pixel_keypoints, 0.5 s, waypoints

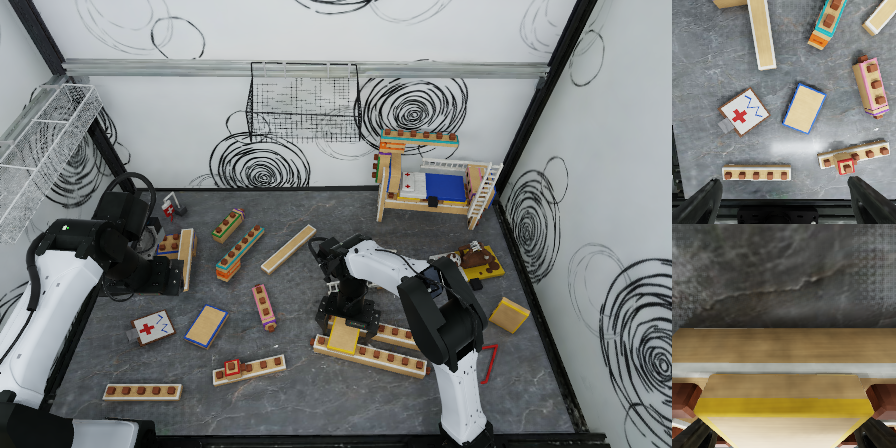R 24 251 903, -8 82 56, 97 19 -15, 89. L -354 122 762, -2 42 91, 100 0 2, 90. Camera 897, 1 -64 -77

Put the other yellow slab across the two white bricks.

R517594475488643478537660479 L291565498348593500292593499
